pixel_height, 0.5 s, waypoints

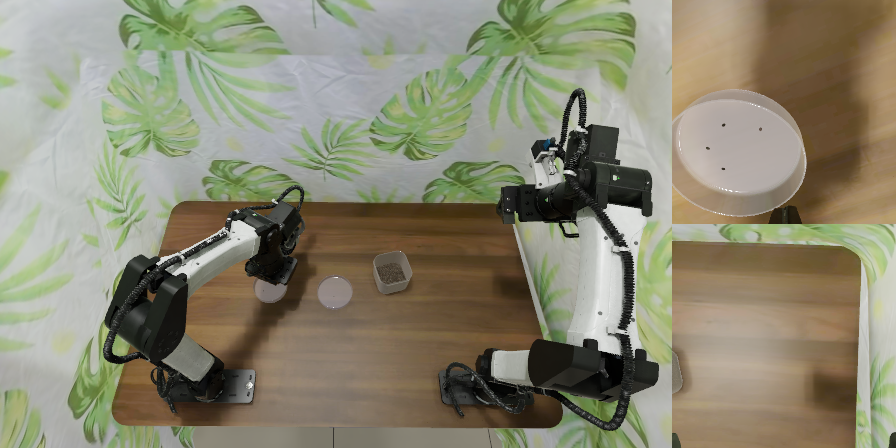R 362 612 422, -2 88 47, 100 1 2, 94. L -158 847 380, 1 100 2, 92 0 -38, 1. Camera 919, -1 84 54, 100 2 0

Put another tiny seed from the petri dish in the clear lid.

R525209307 L331281044496496502499
